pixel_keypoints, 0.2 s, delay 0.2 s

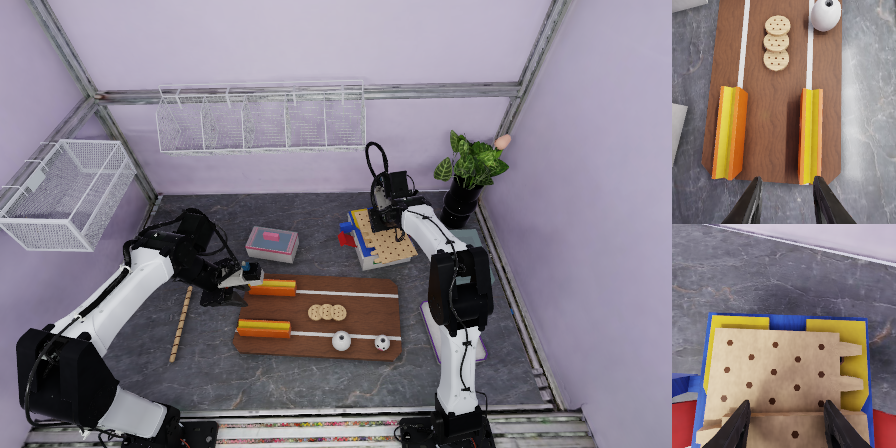R 133 -12 1016, -15 8 99, 96 -21 16, 52. L -216 168 805, 54 51 67, -1 80 -61, 35. Camera 881, -1 -64 -77

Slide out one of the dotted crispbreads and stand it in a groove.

R558490496536502496556495495 L365550509411592501413565496
